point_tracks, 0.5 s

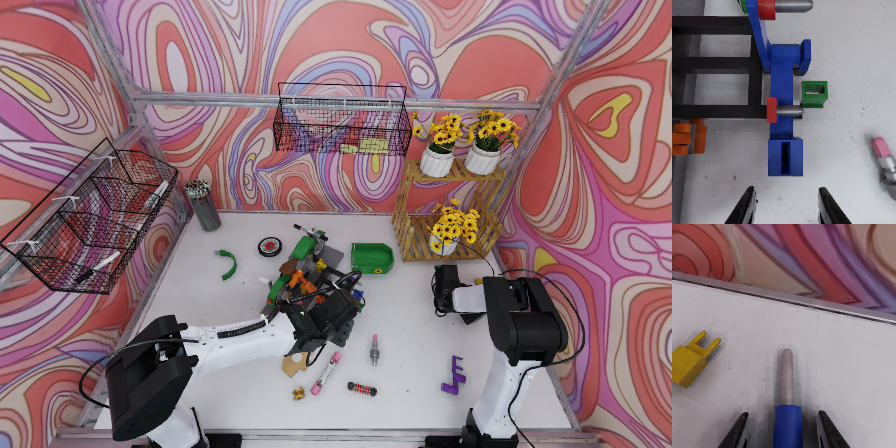R 442 245 899, 82 19 55, 28 70 -66, 40. L 7 250 774, 26 17 95, 88 36 -31, 36. Camera 818, 2 -70 -72
0: (458.3, 303.2, 0.834)
1: (475.9, 296.3, 0.919)
2: (487.7, 313.7, 0.880)
10: (324.9, 327.1, 0.660)
11: (348.3, 324.8, 0.765)
12: (329.2, 314.9, 0.783)

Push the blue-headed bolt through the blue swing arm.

0: (458.4, 303.8, 0.834)
1: (479.7, 302.9, 0.906)
2: (483.7, 308.7, 0.893)
10: (324.9, 327.2, 0.660)
11: (348.6, 325.0, 0.765)
12: (329.0, 314.8, 0.783)
